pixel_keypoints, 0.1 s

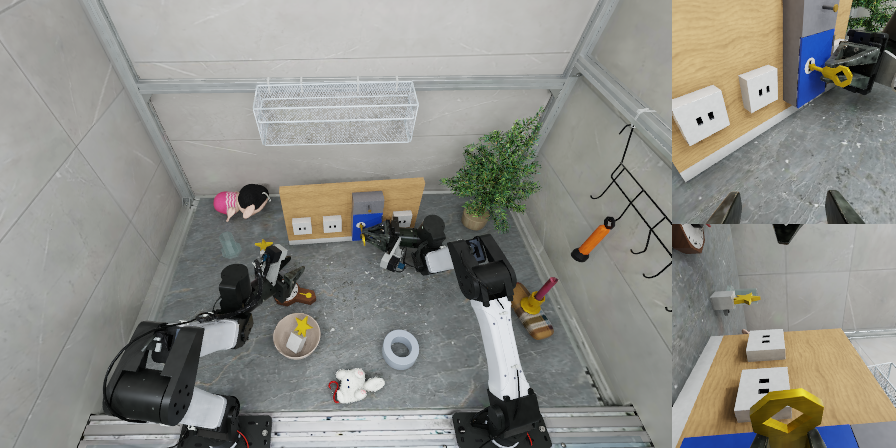R 82 28 964, -100 -9 -1, 7 -68 -73, 18. L -109 107 879, 63 -45 63, 76 49 -42, 50. Camera 879, -1 -65 -76

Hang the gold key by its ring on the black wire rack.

R571523497529523488529515499 L423601500469573498448550502
